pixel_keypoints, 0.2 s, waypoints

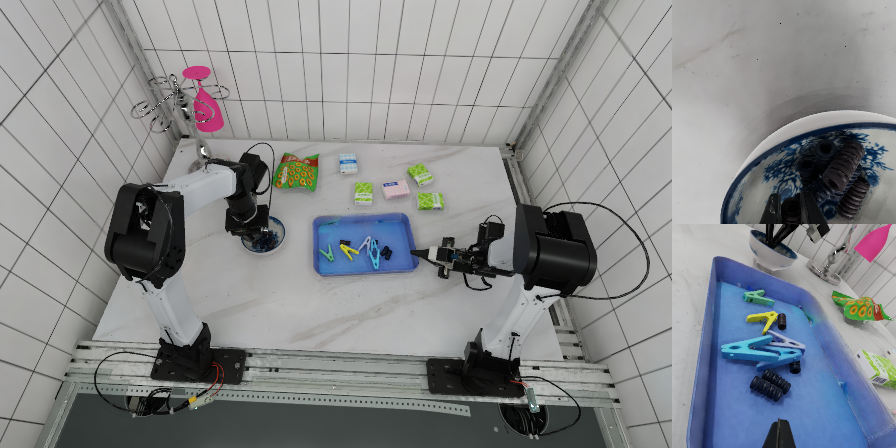R 204 75 899, -93 -14 33, 19 -97 12, 0. L -217 31 930, 1 55 84, 99 -10 5, 12. Camera 833, -1 -57 -82

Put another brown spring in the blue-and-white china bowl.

R628558504578552509580541510 L407476498425511501416513502
